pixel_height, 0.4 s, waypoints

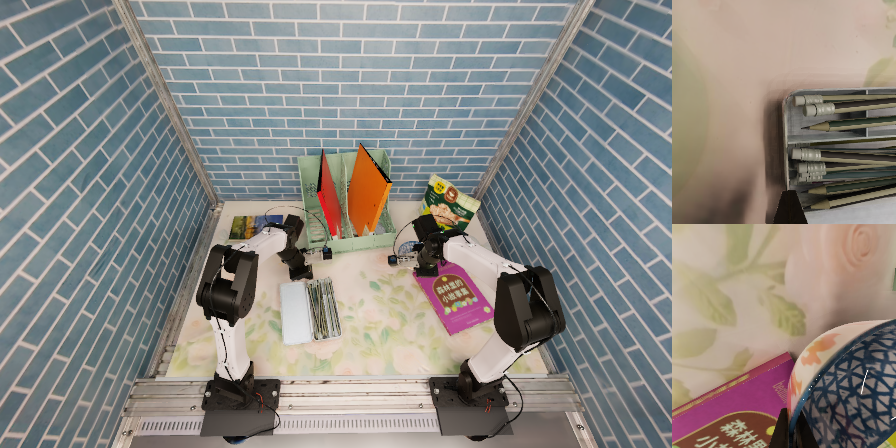R 285 800 475, 3 96 27, 1 -27 96, 5. L -78 835 459, 40 92 -5, 17 -13 -98, 0. Camera 885, 1 77 64, 100 -1 0

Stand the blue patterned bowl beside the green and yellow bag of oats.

R431250093507498502495 L310276049500500500500
